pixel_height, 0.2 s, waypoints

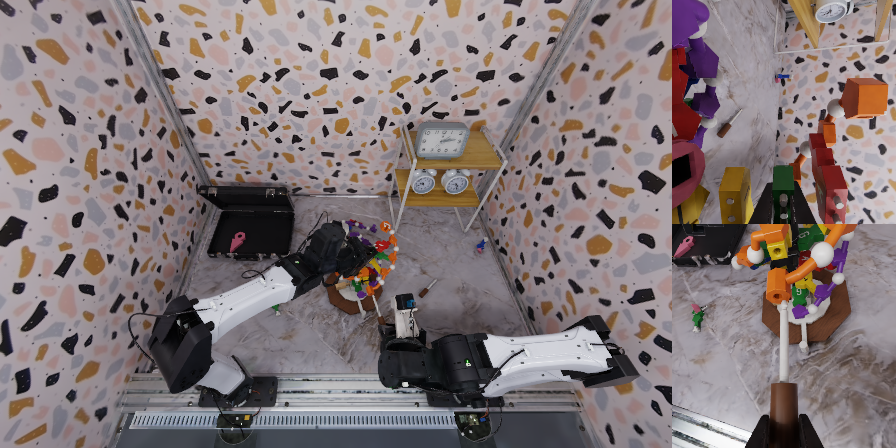R 133 676 231, -32 66 68, 95 23 23, 16. L 113 631 419, 80 40 44, 40 -91 9, 11. Camera 879, 2 77 64, 100 -2 0

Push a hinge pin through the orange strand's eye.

R384330205498499502498 L373253248500500500489
